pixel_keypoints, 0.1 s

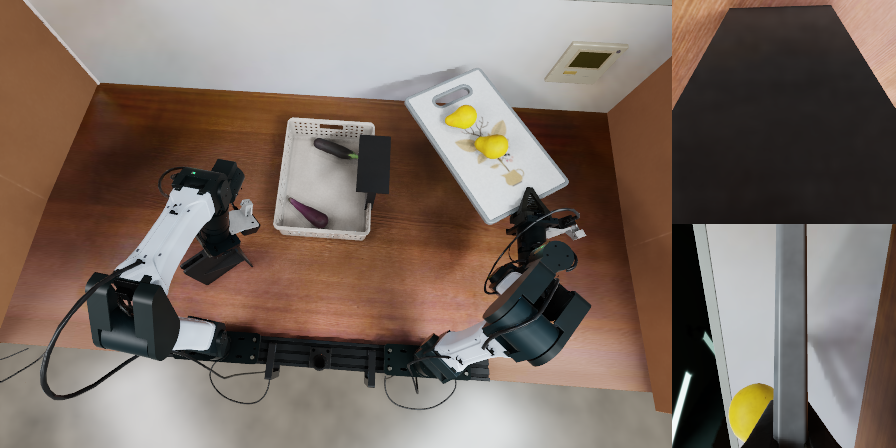R 438 -70 822, 10 -95 31, -2 31 95, 10. L -276 59 832, -24 50 83, 61 74 -27, 21. Camera 945, 0 -33 -94

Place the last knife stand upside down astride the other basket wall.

R694530500693451506688457494 L379497493383541497379531490
